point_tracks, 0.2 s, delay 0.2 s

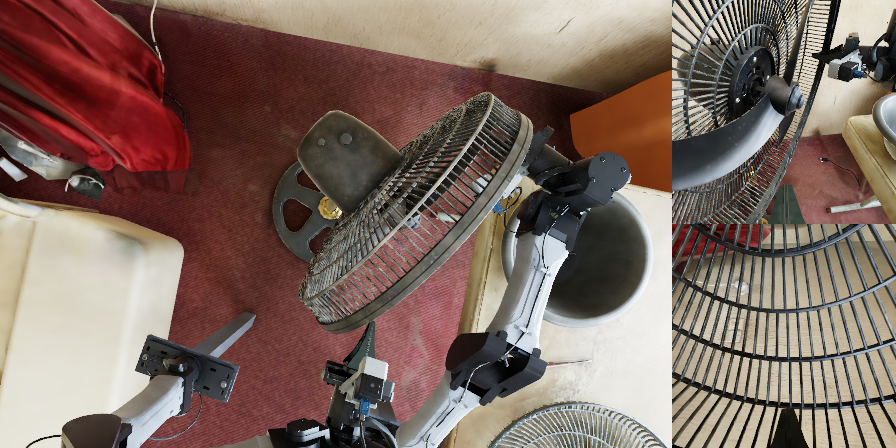R 243 -166 663, -81 -59 4, 0 -6 -100, 0. L 53 159 612, 29 -92 26, 95 30 1, 0. Camera 887, 0 -6 -100
0: (544.0, 165.7, 0.659)
1: (481.4, 125.0, 0.673)
2: (485.9, 121.2, 0.653)
10: (348.6, 411.4, 0.581)
11: (377.1, 330.9, 0.613)
12: (364.5, 327.0, 0.612)

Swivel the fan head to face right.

0: (546.8, 182.9, 0.662)
1: (487.7, 137.7, 0.677)
2: (492.5, 134.0, 0.657)
10: (332.7, 408.4, 0.580)
11: (364.4, 329.0, 0.612)
12: (352.0, 324.6, 0.612)
